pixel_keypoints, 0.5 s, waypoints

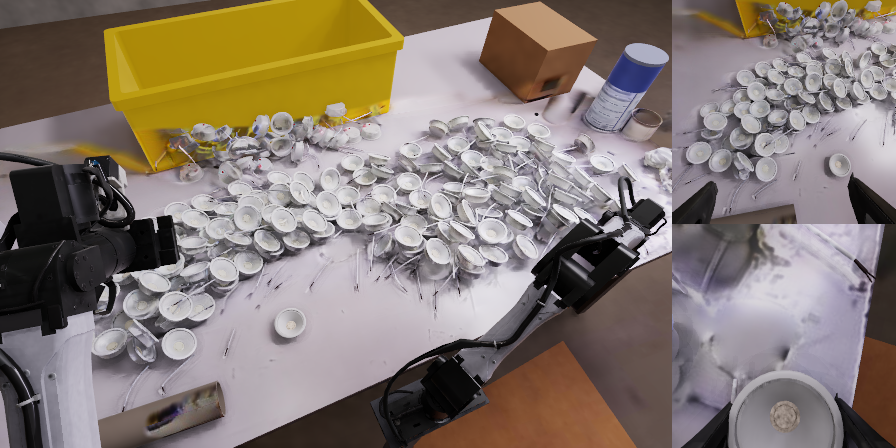R 684 82 1017, 42 28 87, 59 64 -49, 69. L -289 22 579, -12 -11 99, 98 -14 10, 91. Camera 874, 0 -61 -79

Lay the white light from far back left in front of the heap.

R776528485759534477777554497 L265546500343515501262531499
